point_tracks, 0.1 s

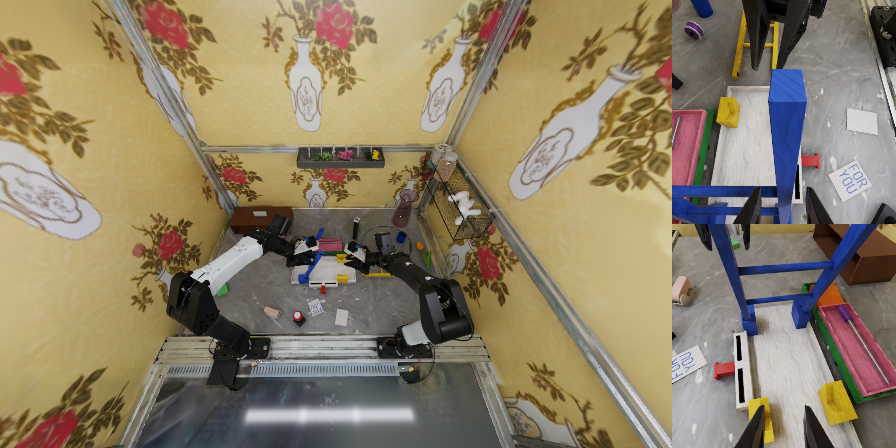R 51 157 845, -84 17 52, 22 -77 60, 27. L -101 142 793, 73 44 52, 2 76 -66, 29. Camera 893, -1 -65 -76
0: (374.7, 259.1, 0.783)
1: (347.1, 266.1, 0.831)
2: (349.1, 256.4, 0.859)
10: (284.6, 248.4, 0.730)
11: (310.3, 265.2, 0.777)
12: (311.1, 254.4, 0.809)

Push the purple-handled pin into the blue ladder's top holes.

0: (378.6, 259.8, 0.785)
1: (355.1, 271.6, 0.846)
2: (356.2, 262.0, 0.875)
10: (277.7, 244.4, 0.707)
11: (304.7, 262.1, 0.752)
12: (305.9, 250.9, 0.785)
